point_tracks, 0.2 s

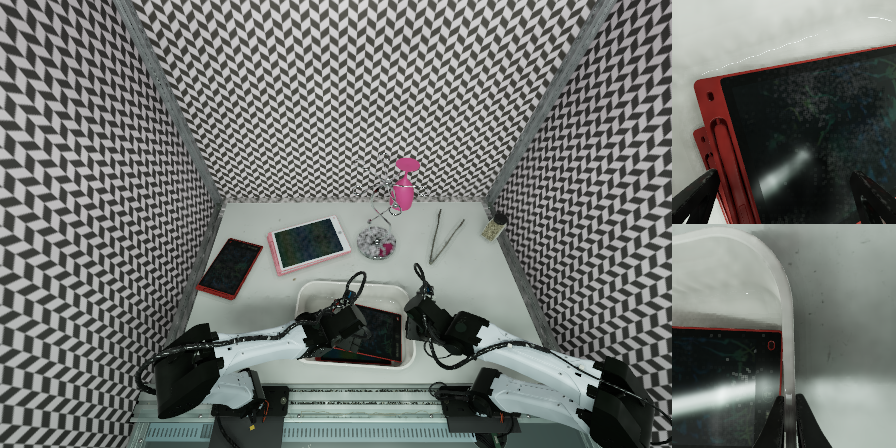R 223 295 834, -15 23 96, 98 18 11, 8. L 22 300 833, 25 20 95, 90 30 -30, 91. Camera 910, -1 -63 -78
0: (431.9, 330.3, 0.718)
1: (407.9, 324.3, 0.832)
2: (416.9, 325.7, 0.835)
10: (332.5, 333.7, 0.720)
11: (361.1, 334.9, 0.816)
12: (326.3, 319.1, 0.850)

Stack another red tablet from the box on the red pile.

0: (431.2, 334.0, 0.718)
1: (407.3, 331.8, 0.828)
2: (413.7, 332.1, 0.831)
10: (332.7, 340.0, 0.704)
11: (368.5, 330.2, 0.792)
12: (332.3, 318.4, 0.836)
